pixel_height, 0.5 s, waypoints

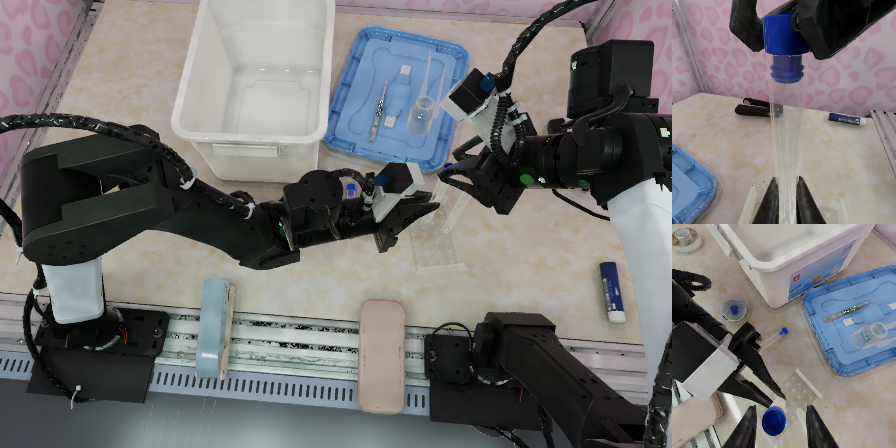R 153 468 292, -57 72 41, 59 1 80, 36. L 139 563 288, 97 8 25, 25 0 -97, 13. Camera 704, 0 91 41, 100 0 0

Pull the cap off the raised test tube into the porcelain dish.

R451166239500500500500 L429203139500500500487
